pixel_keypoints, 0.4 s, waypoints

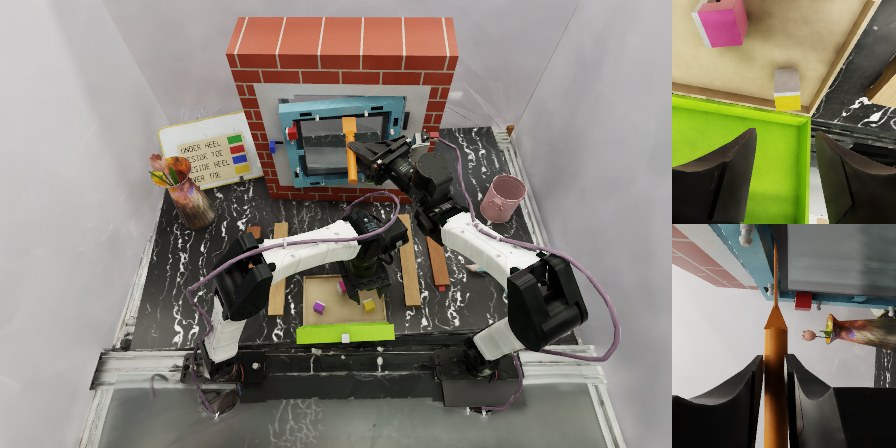R 43 -166 822, -63 -70 35, 0 45 89, 18. L 77 172 917, 4 51 86, 95 -29 12, 47. Camera 964, -4 -52 -85

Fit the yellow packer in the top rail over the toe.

R556441500520383510519391490 L534580517544602515520615514
